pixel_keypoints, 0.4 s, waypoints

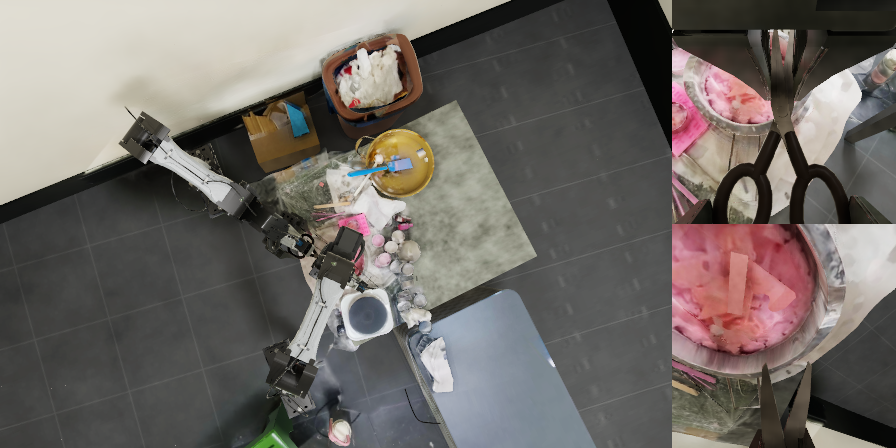R -31 102 1362, -19 -2 98, -55 83 -9, 17. L -96 56 1356, 57 46 68, -56 82 -9, 73. Camera 1489, 0 -7 -100

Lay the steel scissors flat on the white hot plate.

R496564499490553499486562500 L435500500459543501470518498
